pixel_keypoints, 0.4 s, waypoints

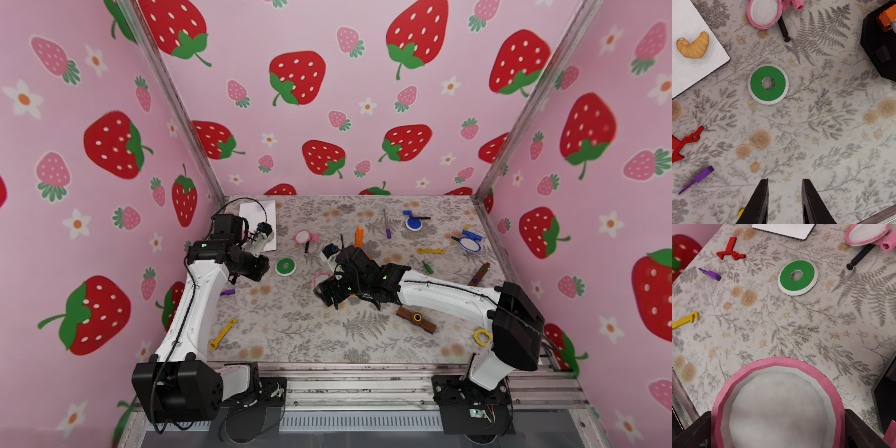R -25 180 798, -61 21 76, 70 -31 65, 81. L -213 123 787, 23 26 94, 90 32 -31, 24. Camera 886, -1 -63 -78

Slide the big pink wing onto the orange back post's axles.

R512620561491626605506610550 L404553499432565501422558497
